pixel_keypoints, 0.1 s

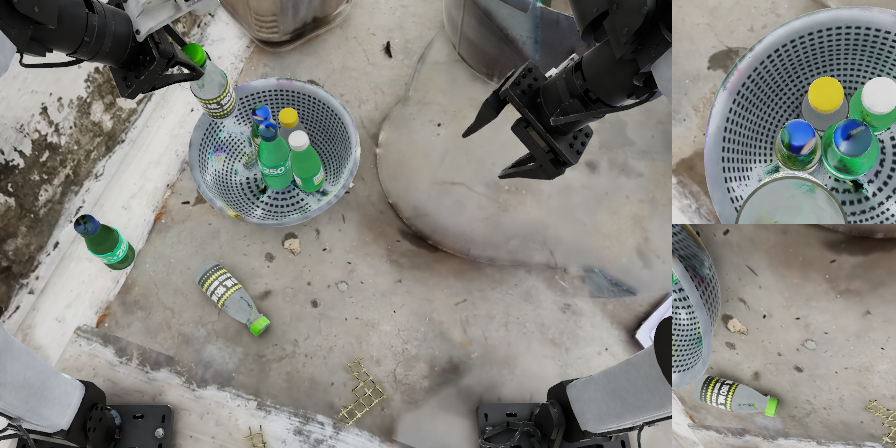R 178 -85 564, -45 32 83, 69 72 9, 62. L -175 -192 583, 51 -3 86, 42 88 -22, 29. Camera 742, 1 -41 -91

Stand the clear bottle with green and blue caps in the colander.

R774316467658362482707427487 L289229583372314569364272573
